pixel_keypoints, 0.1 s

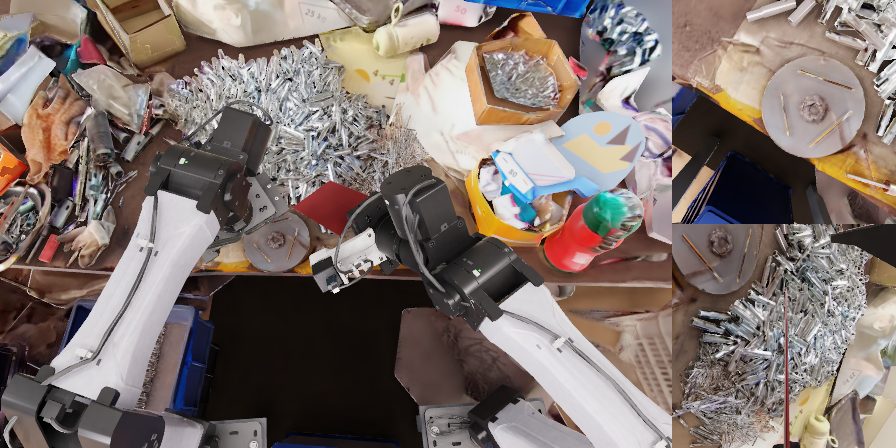R 28 -13 661, -48 -26 84, -42 -77 -48, 2. L -145 -1 700, -7 17 98, 83 -54 15, 91. Camera 841, 0 -39 -92

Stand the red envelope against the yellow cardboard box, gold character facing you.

R594509508563517525558502539 L365481476419472478344499487
